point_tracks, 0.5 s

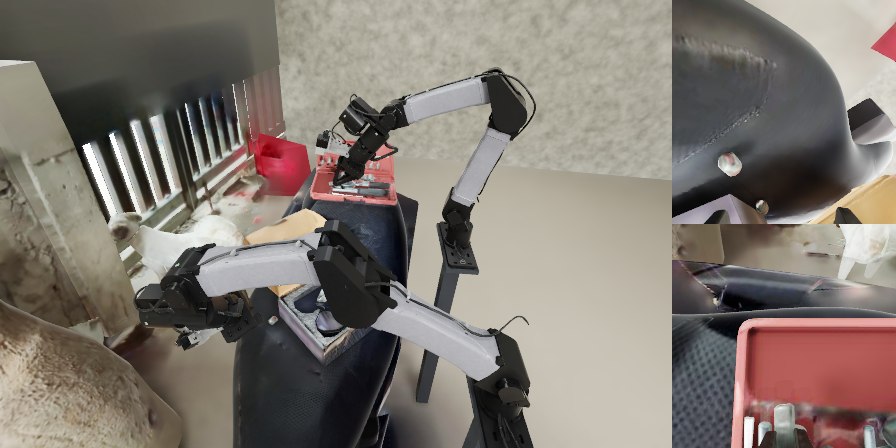R 2 -122 1031, -56 58 59, 13 -65 75, 10. L -179 171 758, 19 19 96, -55 -79 26, 55. Camera 625, 0 -83 -56
0: (363.1, 150.3, 0.960)
1: (336.2, 183.2, 1.020)
2: (337.5, 177.3, 1.042)
10: (219.9, 310.0, 0.642)
11: (239.8, 292.3, 0.767)
12: (257.8, 323.8, 0.748)

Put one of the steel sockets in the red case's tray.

0: (356.1, 154.6, 0.973)
1: (325.7, 182.2, 1.032)
2: (326.8, 178.2, 1.047)
10: (219.5, 308.5, 0.640)
11: (239.0, 290.8, 0.766)
12: (257.1, 322.8, 0.746)
